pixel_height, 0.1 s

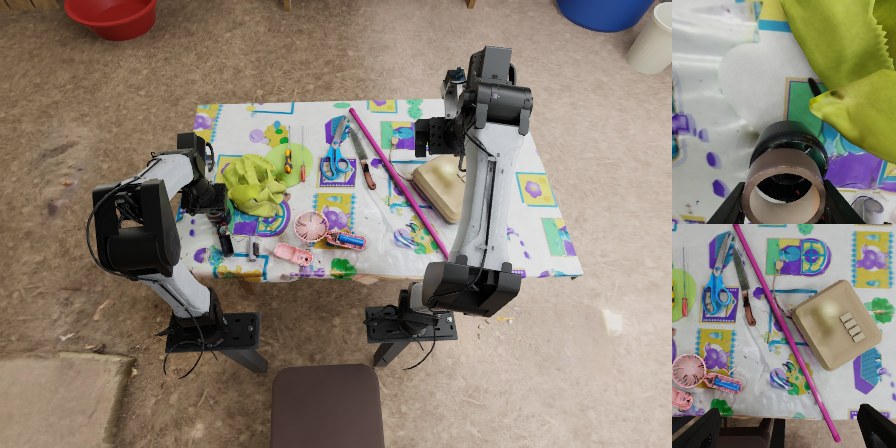R 218 565 477, -3 88 48, 100 1 3, 93. L -312 834 484, -3 99 14, 100 2 4, 52. Camera 885, 1 88 47, 100 -1 0

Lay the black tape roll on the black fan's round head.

R443145321500500500501 L215208052502501498495
